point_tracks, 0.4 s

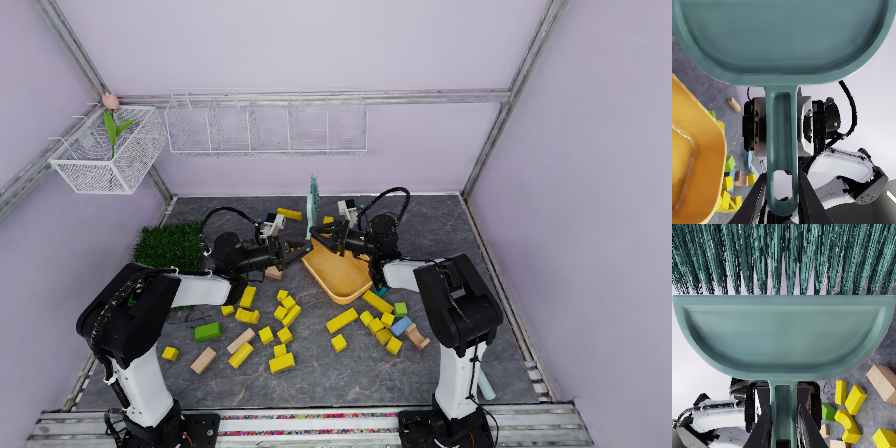R -58 21 750, -97 -22 14, 2 45 89, 19. L -73 56 732, 96 -24 11, -1 -44 -90, 20. Camera 790, -1 -64 -77
0: (358.7, 242.3, 0.733)
1: (313.2, 228.7, 0.732)
2: (314.6, 235.1, 0.767)
10: (260.9, 257.9, 0.719)
11: (306.6, 243.0, 0.714)
12: (308.2, 248.8, 0.750)

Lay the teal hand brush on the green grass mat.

0: (358.9, 242.4, 0.734)
1: (312.8, 225.2, 0.715)
2: (315.3, 238.1, 0.784)
10: (260.8, 258.1, 0.719)
11: (306.9, 244.3, 0.723)
12: (307.7, 247.2, 0.741)
